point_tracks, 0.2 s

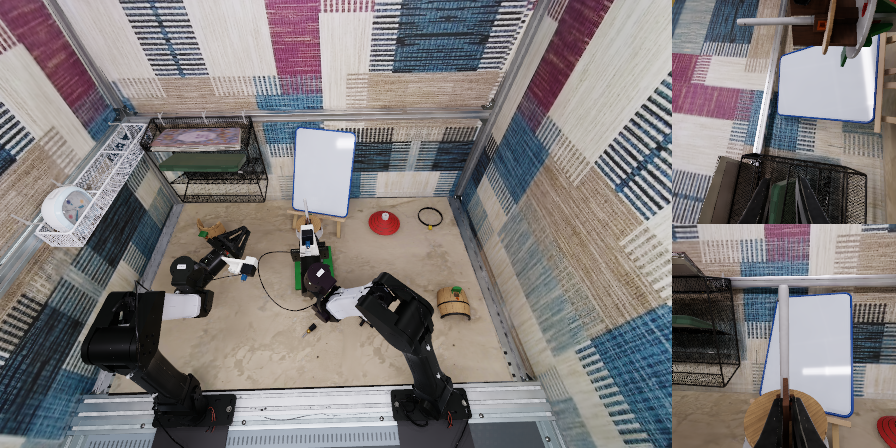R -80 11 848, -10 -89 45, 100 -8 5, 4. L -264 23 848, 61 -72 33, 12 50 86, 19. Camera 902, -1 -62 -78
0: (310.7, 267.7, 0.794)
1: (304.1, 228.2, 0.847)
2: (312.3, 227.5, 0.848)
10: (212.9, 263.8, 0.808)
11: (246.8, 235.2, 0.865)
12: (241.5, 228.7, 0.831)

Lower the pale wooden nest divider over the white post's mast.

0: (310.6, 268.1, 0.795)
1: (304.5, 228.7, 0.849)
2: (311.5, 228.1, 0.850)
10: (212.9, 263.8, 0.808)
11: (246.8, 235.2, 0.865)
12: (241.4, 228.6, 0.831)
